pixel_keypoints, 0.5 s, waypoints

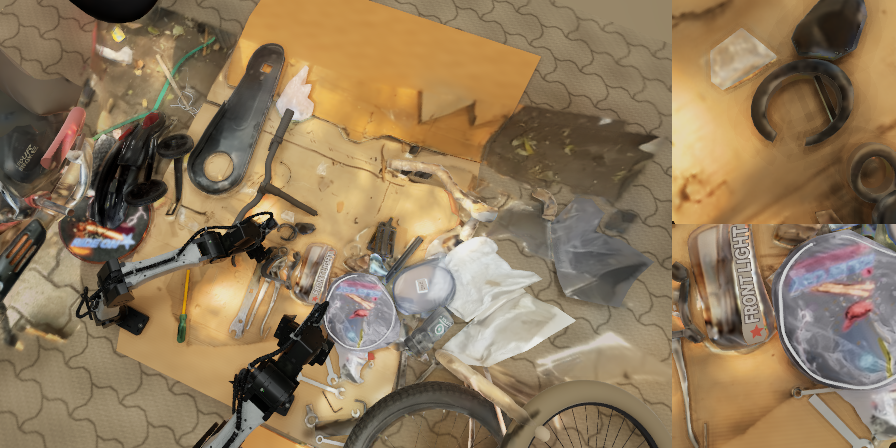R -67 270 914, 21 -20 96, 88 47 -10, 94. L -237 44 1182, 42 -12 90, 57 80 -16, 94. Camera 1244, 0 -21 -98

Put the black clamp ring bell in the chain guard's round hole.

L409529498442540497424498497
